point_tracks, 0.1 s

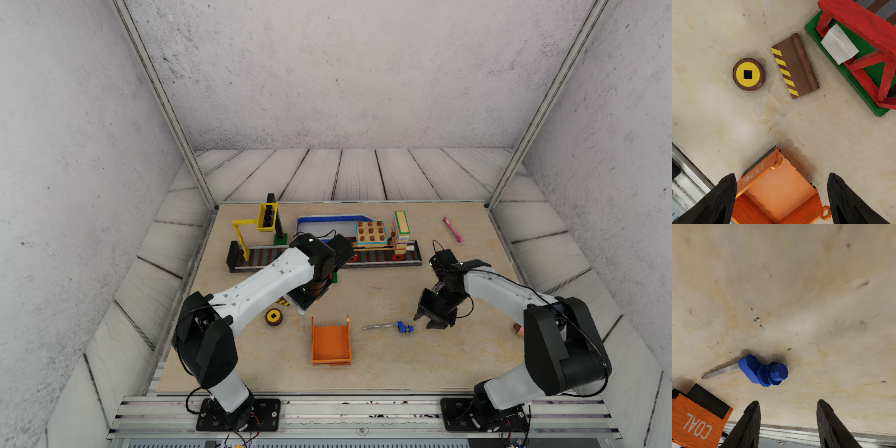R 249 280 847, -33 68 65, 84 53 -14, 39. L -83 195 784, -23 51 83, 64 -56 52, 66. Camera 880, -1 -66 -75
0: (446.2, 299.7, 0.769)
1: (413.5, 315.3, 0.852)
2: (431.5, 327.1, 0.843)
10: (312.1, 281.5, 0.685)
11: (316.0, 286.3, 0.807)
12: (293.4, 308.7, 0.762)

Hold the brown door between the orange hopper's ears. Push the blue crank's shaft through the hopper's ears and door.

0: (448.9, 301.3, 0.771)
1: (413.4, 320.7, 0.837)
2: (430.7, 325.4, 0.852)
10: (319.3, 274.4, 0.744)
11: (310.0, 276.0, 0.865)
12: (297.1, 301.9, 0.811)
